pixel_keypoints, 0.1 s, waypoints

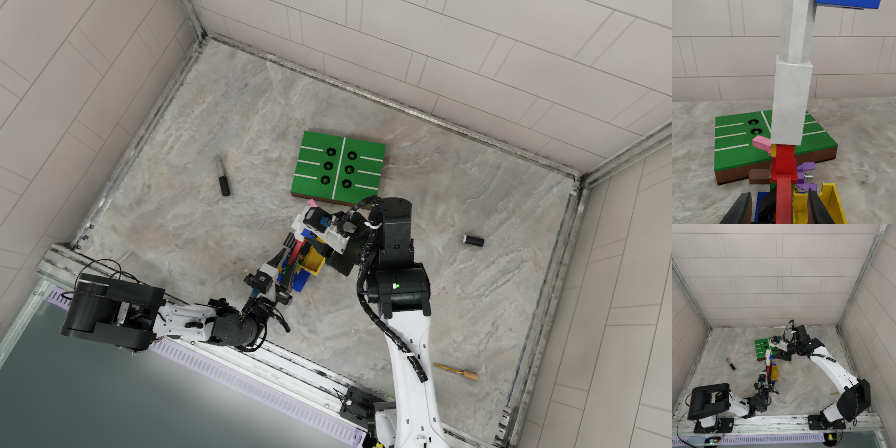R -37 13 745, -75 -28 61, -47 87 -18, 38. L -101 71 859, 47 -85 23, 88 45 -12, 30. Camera 1012, 0 -26 -97

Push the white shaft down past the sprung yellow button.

R528540514485487510469531509 L432610505469542505452528504
